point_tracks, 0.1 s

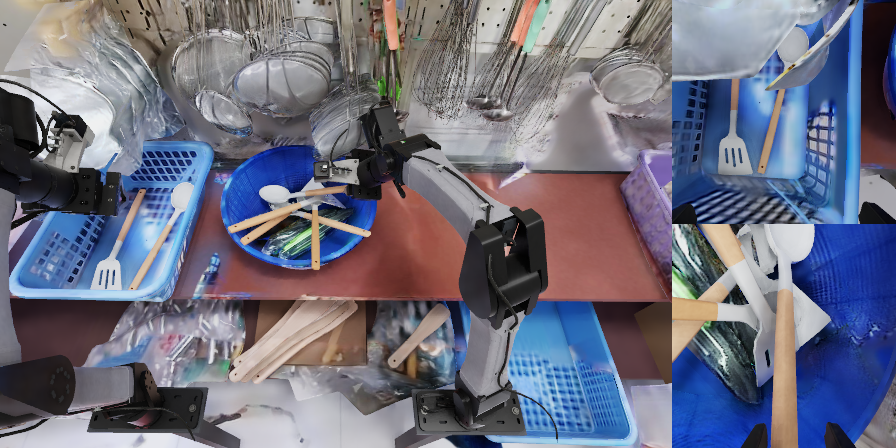R 26 -92 862, -43 11 89, -2 -99 11, 35. L -404 -43 647, -4 9 100, 100 2 4, 92. Camera 825, 2 -56 -83
0: (376.0, 170.3, 0.755)
1: (348.0, 195.1, 0.859)
2: (347.4, 170.9, 0.866)
10: (43.1, 185.0, 0.527)
11: (128.6, 199.3, 0.649)
12: (60.3, 197.5, 0.645)

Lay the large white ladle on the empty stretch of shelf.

0: (374.9, 174.2, 0.768)
1: (348.7, 199.3, 0.872)
2: (348.4, 176.2, 0.880)
